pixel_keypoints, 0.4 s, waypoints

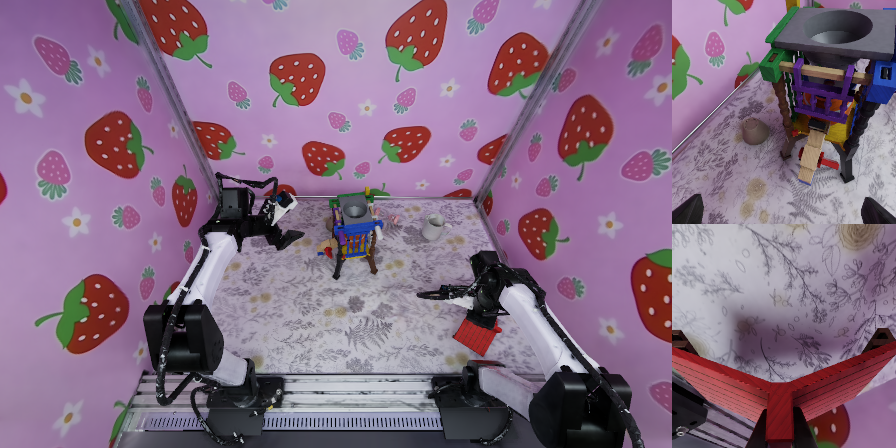R 406 266 778, 20 59 78, 51 -75 43, 12. L -128 -5 806, 71 -8 70, 51 75 -43, 94. Camera 882, -1 -64 -77

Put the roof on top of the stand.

R639610453616637466621633456 L420503500467522497448475502
